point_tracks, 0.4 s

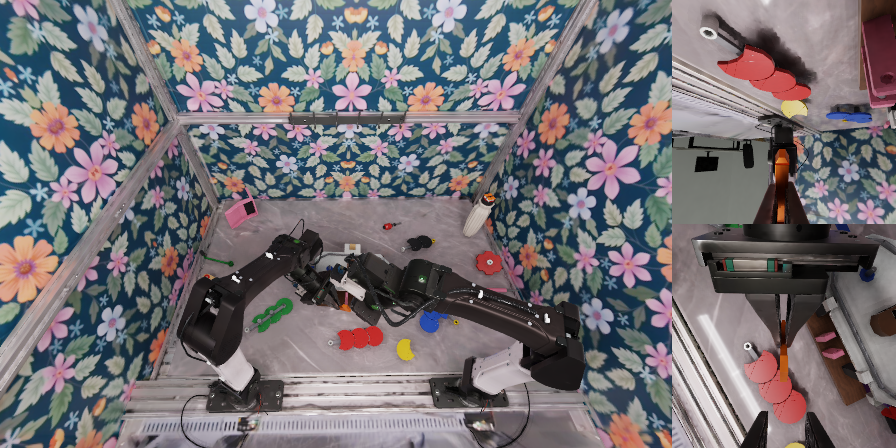R 53 202 692, -38 38 84, 51 -67 54, 23. L 1 228 768, 65 70 29, 48 -67 56, 6. Camera 883, 0 -64 -77
0: (382.0, 296.3, 0.591)
1: (353.0, 310.9, 0.680)
2: (361.0, 296.8, 0.703)
10: (307.3, 277.4, 0.734)
11: (338.6, 301.1, 0.775)
12: (334.1, 308.9, 0.761)

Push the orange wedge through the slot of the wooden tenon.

0: (379.8, 296.7, 0.596)
1: (352.1, 312.1, 0.685)
2: (359.5, 298.2, 0.708)
10: (307.9, 276.9, 0.731)
11: (339.6, 301.6, 0.768)
12: (336.1, 307.6, 0.757)
